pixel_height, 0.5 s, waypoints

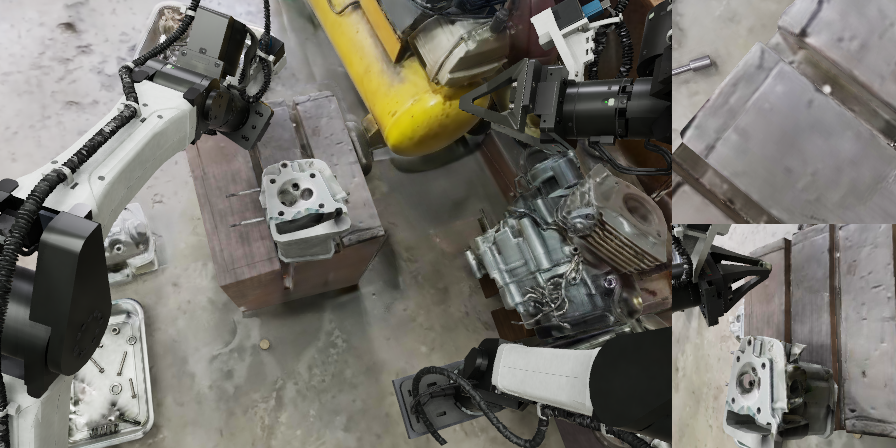R 234 436 306, -70 64 33, 71 67 22, 93. L -42 637 403, 31 85 43, 83 -1 -56, 16. Camera 1022, 13 93 35, 99 -13 0

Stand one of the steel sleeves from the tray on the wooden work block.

R487113586500500500501 L260114372502496502484
